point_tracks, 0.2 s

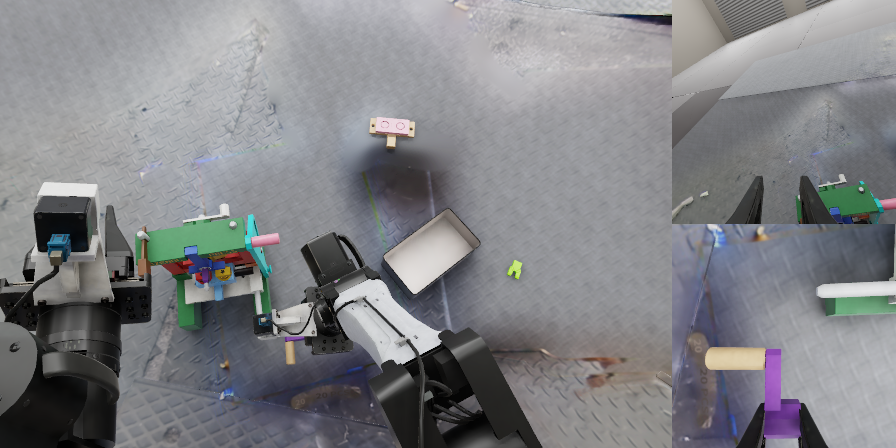R -41 180 778, -35 41 84, -14 -91 39, 23. L -220 -4 411, -22 -80 55, 93 0 38, 28. Camera 875, 0 -36 -93
0: (336.5, 312.9, 0.677)
1: (313.4, 343.3, 0.770)
2: (310.4, 318.1, 0.787)
10: (78.8, 347.6, 0.345)
11: (120.1, 220.1, 0.420)
12: (59.2, 219.7, 0.402)

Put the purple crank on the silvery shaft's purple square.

0: (351.7, 304.2, 0.649)
1: (328.5, 332.3, 0.746)
2: (328.5, 320.2, 0.756)
10: (116.0, 360.5, 0.371)
11: (159.2, 238.4, 0.447)
12: (102.8, 232.0, 0.426)
